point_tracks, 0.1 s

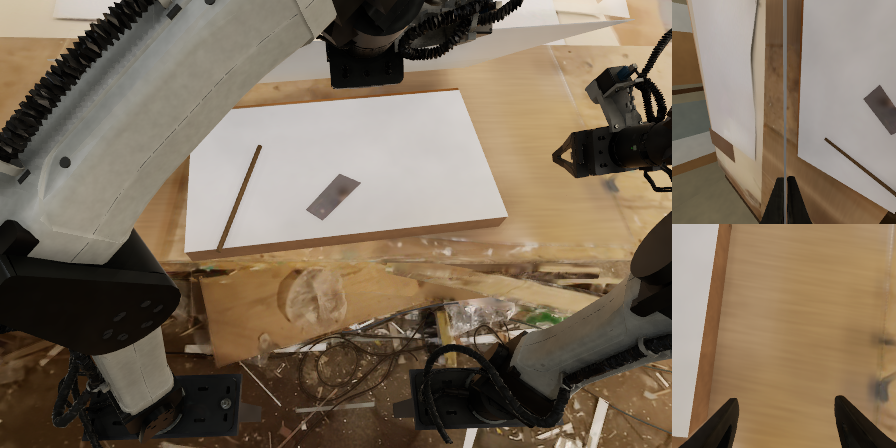R 397 -116 631, -15 -9 98, 98 -17 13, 68. L 22 -196 414, -2 -28 96, 8 96 28, 3. Camera 617, 2 -46 -89
0: (647.7, 145.4, 0.513)
1: (554.3, 157.3, 0.625)
2: (602.1, 149.5, 0.637)
10: (368.0, 13.9, 0.299)
11: (357.0, 53.1, 0.417)
12: (355.6, 29.9, 0.411)

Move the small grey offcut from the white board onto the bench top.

0: (622.6, 148.3, 0.508)
1: (535.0, 156.5, 0.622)
2: (585.2, 150.2, 0.631)
10: (368.0, 13.9, 0.299)
11: (357.0, 51.6, 0.417)
12: (355.7, 31.4, 0.411)
